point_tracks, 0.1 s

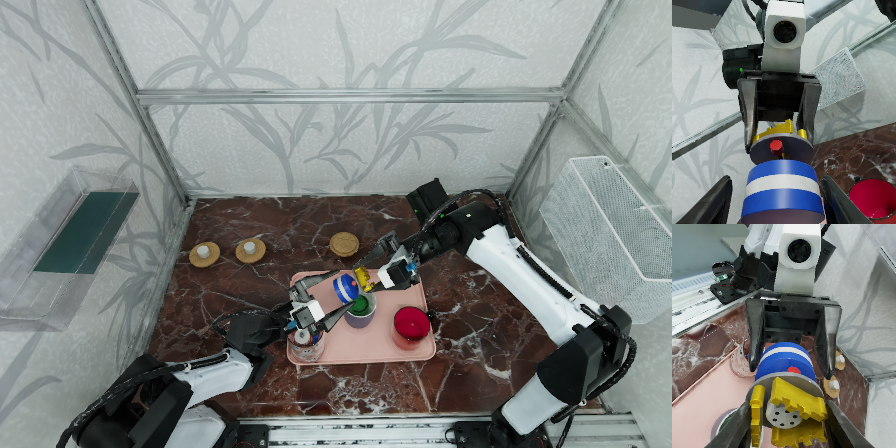R 61 103 685, -84 48 24, -50 -87 0, 48. L 10 130 688, 88 -48 0, 48 88 -7, 65. Camera 889, 0 -64 -77
0: (421.3, 247.9, 0.657)
1: (375.4, 291.0, 0.686)
2: (358.2, 261.1, 0.685)
10: (288.3, 318.1, 0.688)
11: (351.5, 308.3, 0.685)
12: (331.0, 270.3, 0.691)

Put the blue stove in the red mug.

0: (428.3, 247.0, 0.651)
1: (378.1, 282.9, 0.683)
2: (371.0, 271.2, 0.684)
10: (283.9, 321.8, 0.691)
11: (347.1, 314.2, 0.686)
12: (328.1, 275.4, 0.698)
